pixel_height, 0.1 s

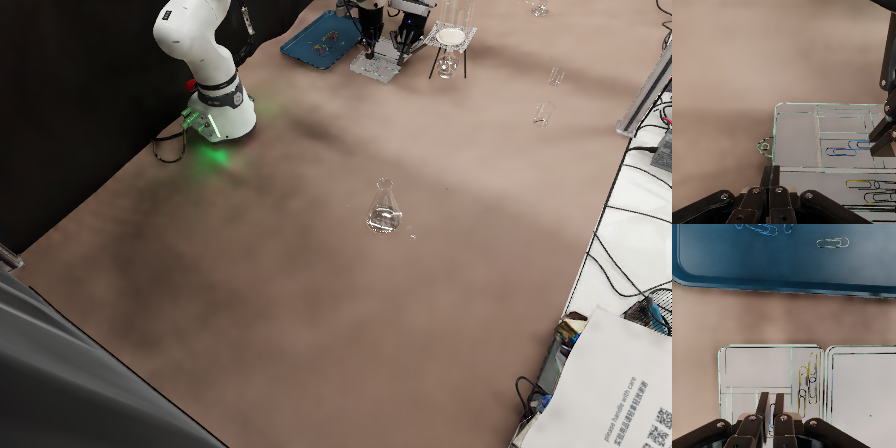R 51 855 1247, -2 100 1, 56 0 83, 7. L 148 872 1221, -35 77 -53, -83 0 55, 2. Camera 900, -6 82 56, 100 7 0

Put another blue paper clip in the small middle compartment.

R372056038498500497499 L400062028500500500498
